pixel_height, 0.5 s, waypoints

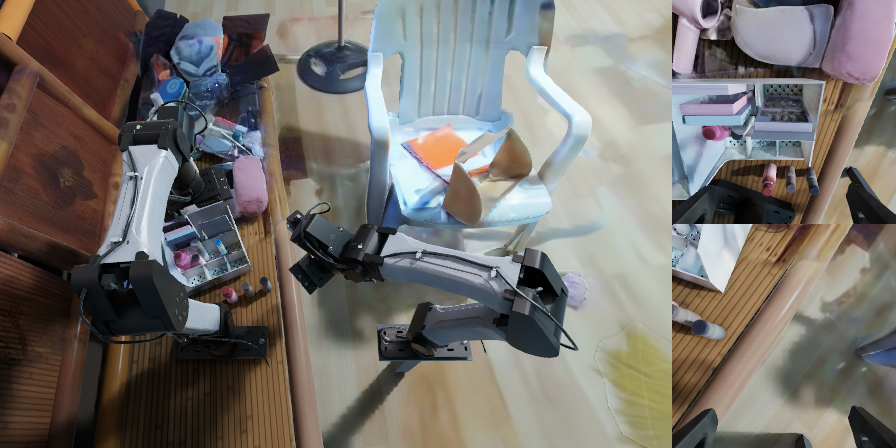R -47 715 321, -36 85 38, 71 -1 70, 92. L -288 645 411, -5 99 13, 91 -1 42, 91. Camera 856, 0 87 50, 100 0 0

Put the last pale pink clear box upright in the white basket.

R315259141500500500501 L201206215503499503501
